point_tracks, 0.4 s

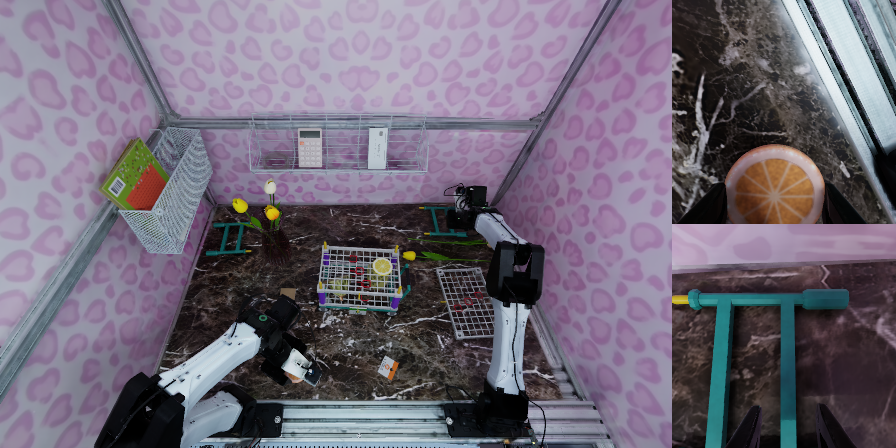R 440 -13 1086, 4 3 100, 100 3 -4, 34. L -109 385 770, 30 72 62, -51 67 -54, 57. Camera 886, -1 -63 -77
0: (467.0, 219.1, 0.966)
1: (446.4, 220.3, 1.087)
2: (461.0, 220.7, 1.085)
10: (275.6, 348.6, 0.695)
11: (286.2, 383.4, 0.749)
12: (303.2, 356.1, 0.790)

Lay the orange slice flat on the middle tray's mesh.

0: (467.0, 219.1, 0.966)
1: (446.2, 220.3, 1.087)
2: (461.1, 220.7, 1.085)
10: (275.6, 347.8, 0.690)
11: (287.5, 381.2, 0.746)
12: (302.9, 356.2, 0.783)
